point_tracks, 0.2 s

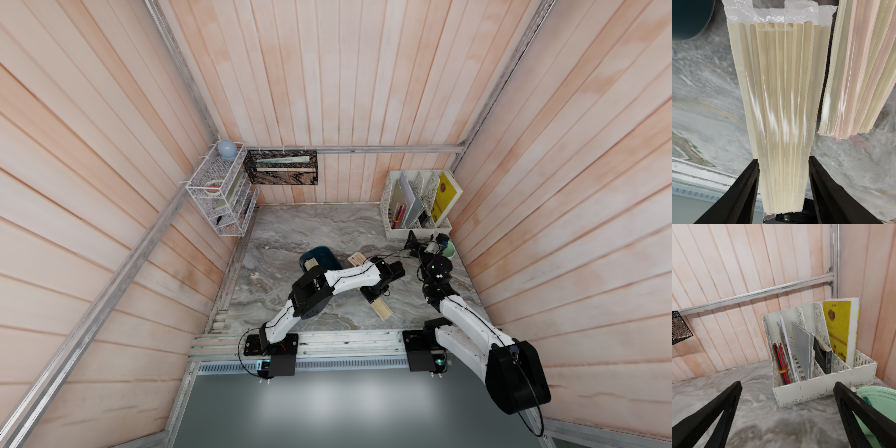R 347 45 779, 9 -81 58, 97 20 13, 91. L 154 303 825, 3 62 78, 81 -47 34, 47. Camera 886, 1 -62 -78
0: (427.8, 262.6, 0.709)
1: (409.3, 232.4, 0.772)
2: (434.5, 237.7, 0.787)
10: (375.7, 284.5, 0.732)
11: (377.9, 290.4, 0.837)
12: (366.0, 299.8, 0.814)

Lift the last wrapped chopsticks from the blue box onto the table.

0: (427.8, 262.6, 0.709)
1: (409.3, 232.4, 0.772)
2: (434.6, 237.7, 0.787)
10: (373.9, 287.4, 0.764)
11: (374.8, 292.9, 0.870)
12: (364.3, 301.4, 0.847)
